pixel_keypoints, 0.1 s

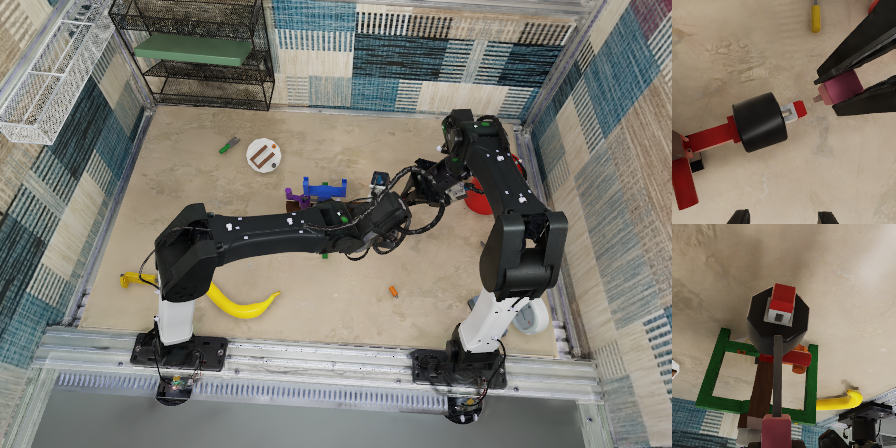R 158 -54 923, -55 40 74, 15 91 -38, 11. L 106 1 908, 38 -11 92, 92 17 -36, 30. Camera 946, 2 -49 -87

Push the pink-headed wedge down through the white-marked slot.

R609426511566458503568470506 L531511500558503501538498499
